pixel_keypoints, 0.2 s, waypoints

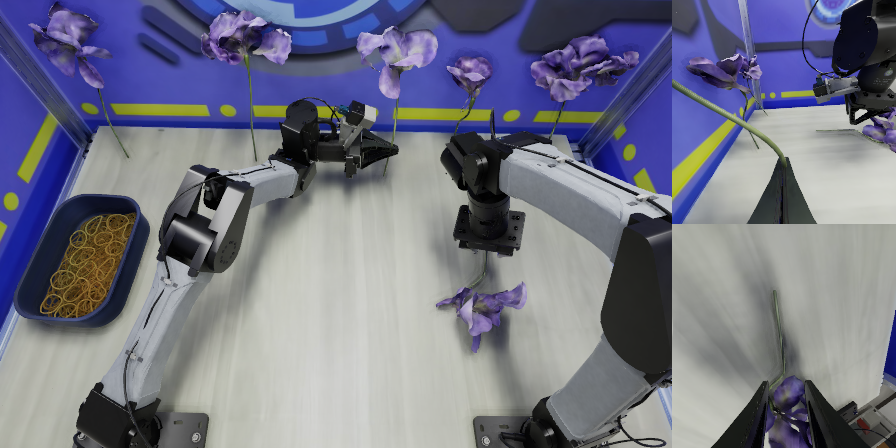R 274 46 702, 31 51 80, 89 14 -44, 37. L 110 -144 766, 100 5 -6, -7 88 -48, 3. Camera 702, 0 -50 -87

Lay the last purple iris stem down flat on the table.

R646492522633540519668548513 L493382509553390510553380507
